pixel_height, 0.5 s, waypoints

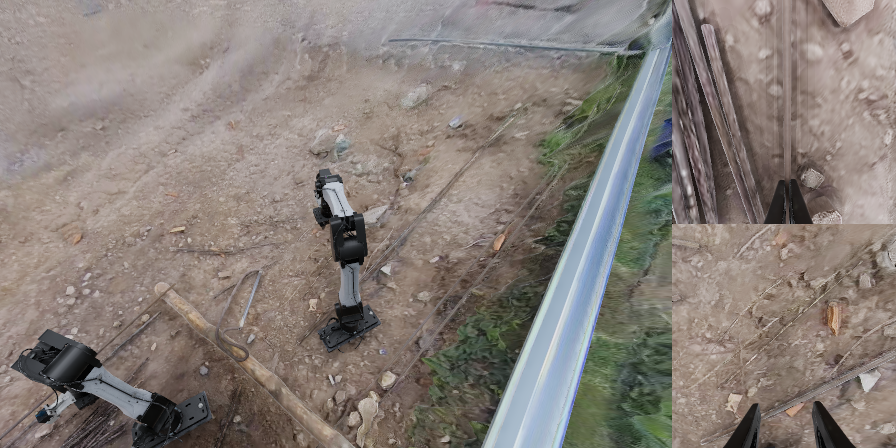R -31 960 845, -6 99 15, 93 0 36, 39. L -780 1173 286, -18 97 -15, -74 -3 67, 5. Camera 1188, 0 75 66, 100 0 0

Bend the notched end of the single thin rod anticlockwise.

R328225229500500500501 L094404007496498496495
